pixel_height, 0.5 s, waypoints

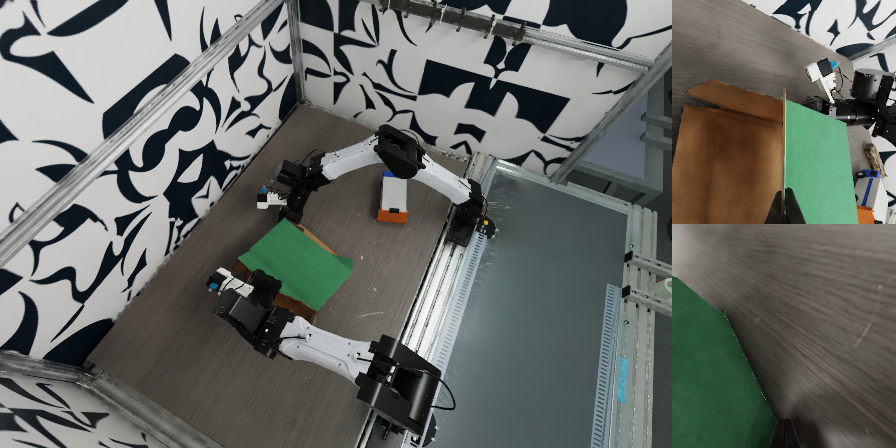R -168 931 511, -46 62 -64, -9 68 73, 0. L -182 770 305, -19 51 84, 47 -71 53, 3. Camera 944, 0 87 50, 100 0 0

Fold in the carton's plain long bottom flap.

R287236017499499498500 L260274174500500500497
